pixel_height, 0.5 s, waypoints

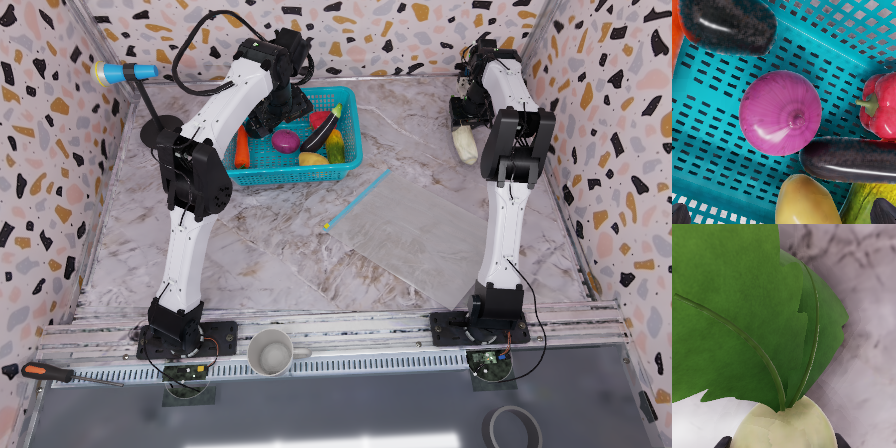R 339 805 724, 1 99 15, 100 -2 5, 41. L -123 705 646, -5 95 30, 85 -11 51, 88. Camera 842, 0 88 47, 100 0 0

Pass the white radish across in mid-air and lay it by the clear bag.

R463133032493500501489 L282123138500500500501
